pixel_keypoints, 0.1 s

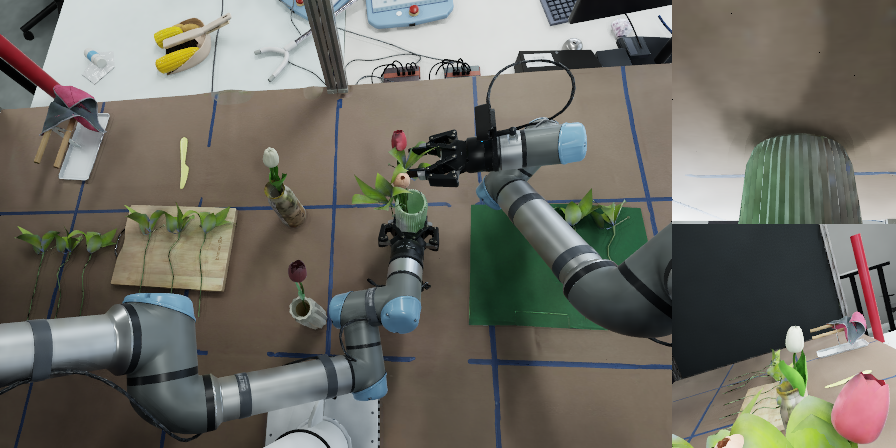R 163 -132 917, -94 7 35, 14 -82 56, 58. L 188 -14 1077, 19 -65 74, -98 -7 19, 72. Camera 1093, -15 -33 -93

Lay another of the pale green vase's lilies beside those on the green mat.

R637392481578412494578393470 L571541500564491496585493504
